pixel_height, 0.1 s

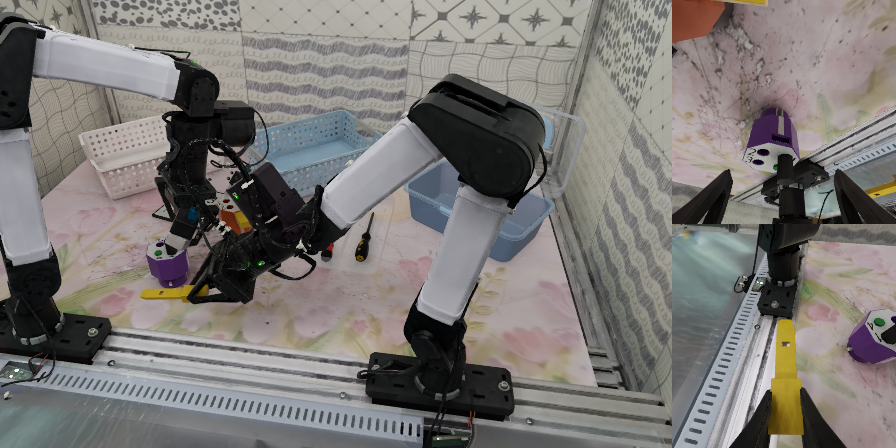R -205 538 572, -81 59 -2, -1 1 100, 23. L -257 522 714, -19 97 -13, 53 -1 -85, 85. Camera 638, 0 59 81, 100 0 0

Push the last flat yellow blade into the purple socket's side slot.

R198290099500500500488 L173231110497519506501
